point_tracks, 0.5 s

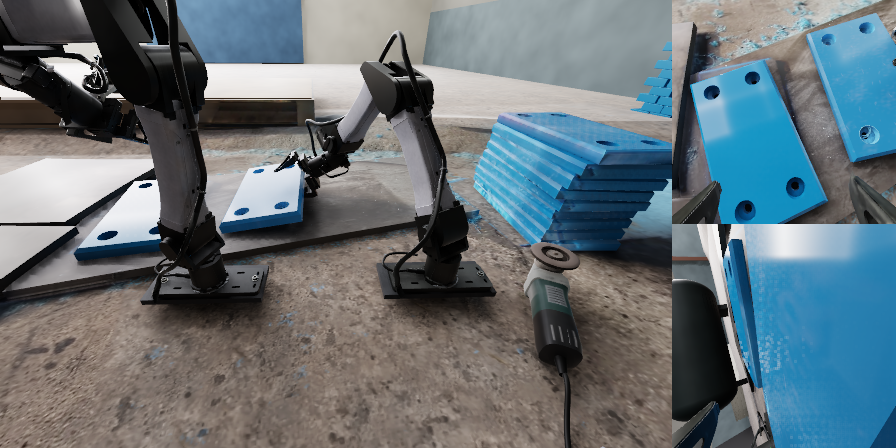R -150 -124 851, -89 43 16, 45 74 50, 92. L -447 -183 600, 10 24 96, 99 8 -12, 91. Camera 419, 1 -84 -54
0: (321.4, 164.9, 0.832)
1: (276.4, 167.7, 0.823)
2: (296.1, 197.7, 0.879)
10: (69.9, 101.2, 0.484)
11: (150.5, 139.6, 0.593)
12: (103.8, 137.6, 0.607)

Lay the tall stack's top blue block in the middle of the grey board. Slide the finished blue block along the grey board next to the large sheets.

0: (329.0, 153.5, 0.816)
1: (283.5, 159.1, 0.804)
2: (304.4, 188.4, 0.866)
10: (69.9, 101.1, 0.484)
11: (150.6, 139.6, 0.593)
12: (103.6, 137.5, 0.607)
